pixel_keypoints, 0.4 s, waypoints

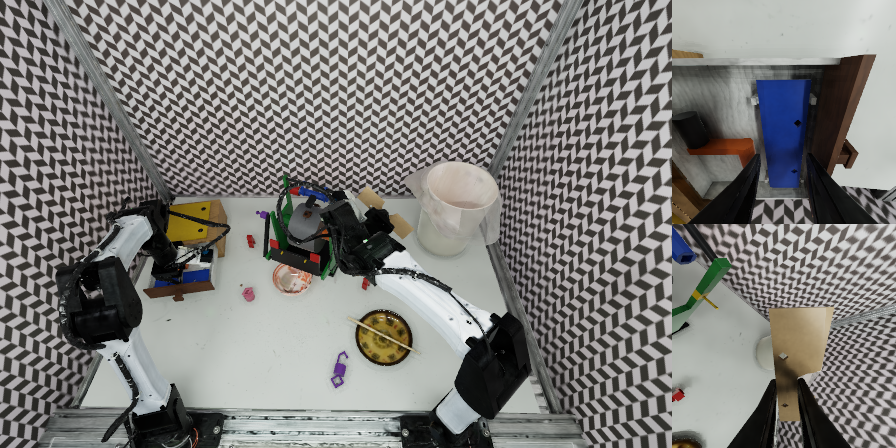R 107 -16 775, 43 -41 80, 54 -60 -59, 21. L -444 143 930, 1 63 77, 15 76 -63, 48. Camera 887, -1 -63 -78

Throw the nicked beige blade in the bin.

R552492453560466458572454464 L327539500343588503347562497
